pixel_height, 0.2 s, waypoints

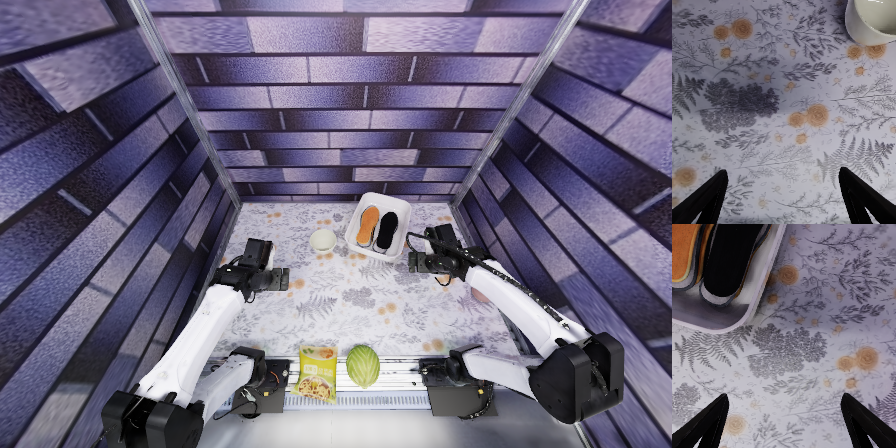R 308 658 358, 1 89 45, 100 1 -5, 93. L -216 654 299, 0 91 42, 100 0 -1, 94. Camera 798, 0 77 64, 100 0 0

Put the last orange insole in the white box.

done
